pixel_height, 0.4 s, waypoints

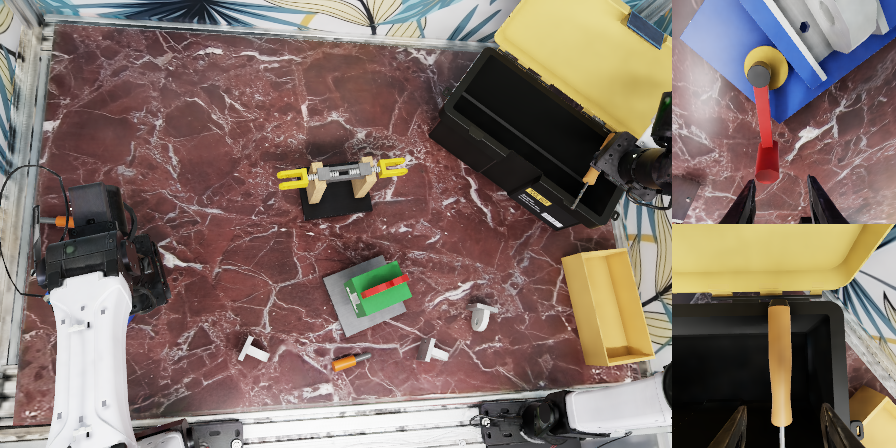R 596 674 295, 29 87 39, 81 -1 -59, 52. L -147 772 98, 11 99 8, -32 -4 95, 37. Camera 857, 17 96 24, 98 -17 0

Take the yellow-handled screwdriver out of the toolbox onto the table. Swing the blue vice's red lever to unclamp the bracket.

R612165183501500500499 L156285082495499497499
